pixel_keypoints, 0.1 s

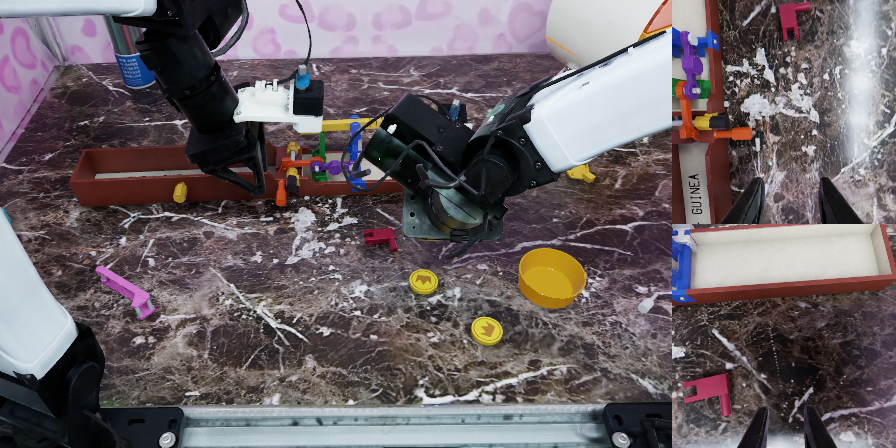R 126 -8 673, 5 11 99, 100 3 -5, 22. L -92 -57 647, 36 64 68, 2 72 -69, 37. Camera 540, -2 -70 -72

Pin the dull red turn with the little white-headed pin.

R646458508611492506649497502 L396320523444466520445413524
